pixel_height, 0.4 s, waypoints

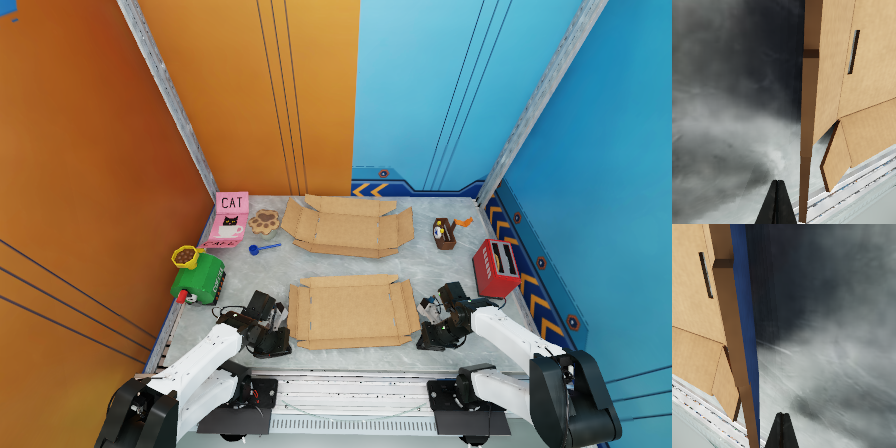R 245 860 245, -47 88 -8, 88 47 4, 0. L -145 861 233, 47 88 -1, 88 -47 1, 0. Camera 882, 0 77 64, 100 0 0

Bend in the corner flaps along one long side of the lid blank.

R411339030505504500500 L298345030502495499500
